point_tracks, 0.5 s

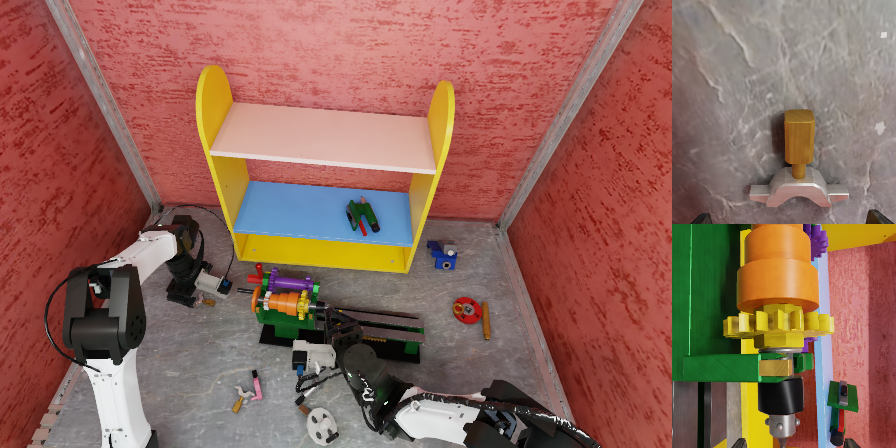R -14 212 782, -42 -53 74, 8 -83 -56, 46. L -374 187 947, -4 65 76, -20 74 -64, 72. Camera 882, 3 -66 -75
0: (354.2, 364.1, 0.693)
1: (328.7, 329.2, 0.800)
2: (330.6, 309.2, 0.763)
10: (183.7, 268.9, 0.855)
11: (188.8, 308.7, 0.918)
12: (204.1, 279.0, 0.976)

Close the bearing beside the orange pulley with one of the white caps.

0: (354.2, 364.1, 0.693)
1: (328.7, 329.3, 0.800)
2: (330.7, 309.2, 0.763)
10: (185.5, 274.5, 0.869)
11: (190.1, 313.8, 0.930)
12: (205.3, 284.4, 0.990)
